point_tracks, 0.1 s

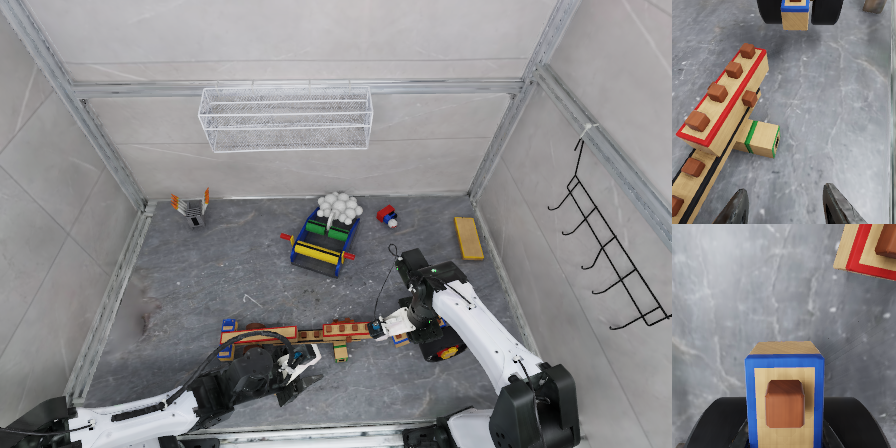R 181 256 812, -2 63 78, -24 -76 61, 31. L -51 323 774, 77 4 63, 41 73 -55, 45. Camera 912, 2 -61 -79
0: (423.3, 310.3, 0.719)
1: (416.5, 342.9, 0.797)
2: (408.5, 322.4, 0.828)
10: (265.0, 380.9, 0.698)
11: (318.8, 381.5, 0.756)
12: (308.0, 354.1, 0.791)

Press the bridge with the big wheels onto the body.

0: (421.9, 299.6, 0.704)
1: (403.0, 328.1, 0.788)
2: (400.8, 319.8, 0.800)
10: (265.0, 380.9, 0.698)
11: (318.9, 381.8, 0.756)
12: (307.9, 353.7, 0.792)
